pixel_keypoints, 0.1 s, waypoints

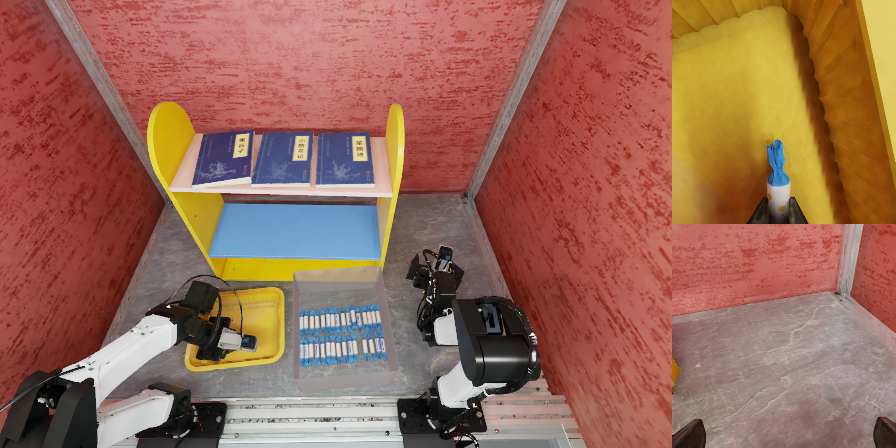R 281 106 908, 20 -59 78, 98 19 -11, 93. L -270 324 835, 34 54 77, -14 84 -52, 11. Camera 887, -1 -63 -77

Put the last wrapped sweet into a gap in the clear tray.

R598602500577549500616561500 L366663432398682450397668447
